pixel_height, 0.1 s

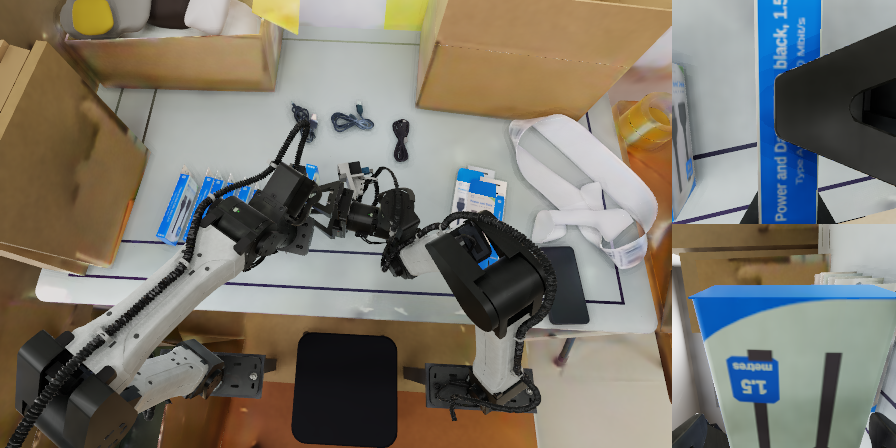R -57 691 279, -97 1 26, 1 100 -2, 93. L -78 685 223, 15 94 30, 96 -7 -25, 22. Camera 817, 0 94 33, 100 0 0

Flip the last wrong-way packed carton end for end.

R306205126500500500466 L294231133500499500498
